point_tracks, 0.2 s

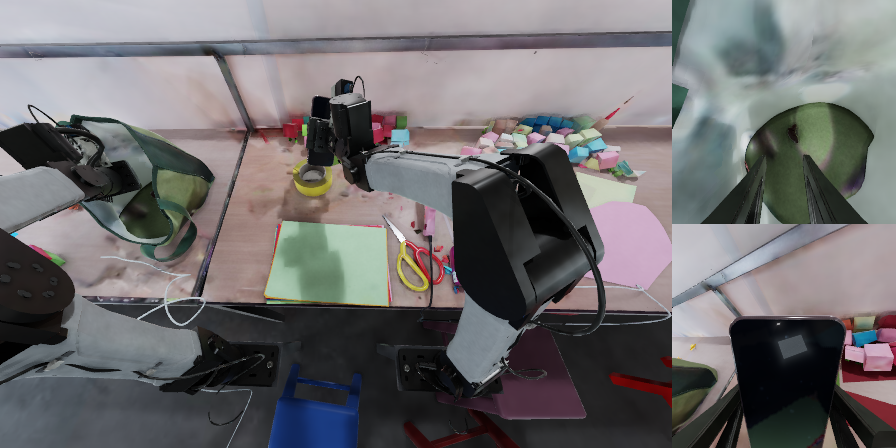R -31 -246 547, -38 -60 70, 90 -8 42, 77. L -539 -113 529, -48 -24 85, 85 -37 37, 38. Camera 556, -1 -47 -88
0: (342.6, 144.3, 0.462)
1: (305.8, 126.5, 0.526)
2: (340.8, 130.7, 0.567)
10: (97.7, 182.2, 0.428)
11: (134.6, 175.6, 0.540)
12: (106.2, 182.4, 0.519)

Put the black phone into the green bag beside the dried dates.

0: (362.1, 137.7, 0.426)
1: (316.9, 121.1, 0.477)
2: (334.3, 129.1, 0.518)
10: (69.3, 179.5, 0.364)
11: (123.4, 169.5, 0.476)
12: (91.4, 176.1, 0.460)
